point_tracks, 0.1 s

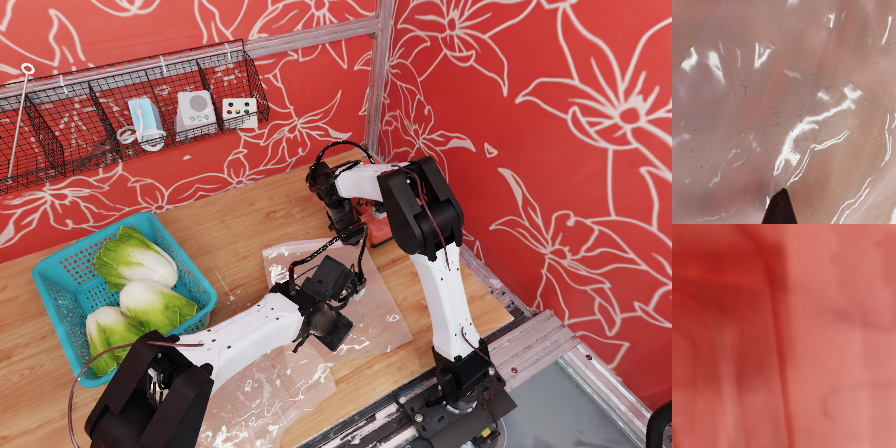R 42 34 941, 22 48 85, 42 74 -53, 33. L -3 221 774, 25 40 88, 75 50 -44, 0. Camera 742, 1 -67 -75
0: (342.6, 213.8, 0.839)
1: (347.7, 229.3, 0.955)
2: (356.8, 245.0, 0.927)
10: (318.3, 318.5, 0.668)
11: (338.3, 330.9, 0.770)
12: (331.3, 325.0, 0.779)

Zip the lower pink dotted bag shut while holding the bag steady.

0: (345.4, 215.5, 0.843)
1: (350.5, 231.2, 0.958)
2: (359.8, 247.0, 0.929)
10: (318.1, 322.1, 0.676)
11: (336.6, 335.5, 0.777)
12: (329.6, 329.7, 0.785)
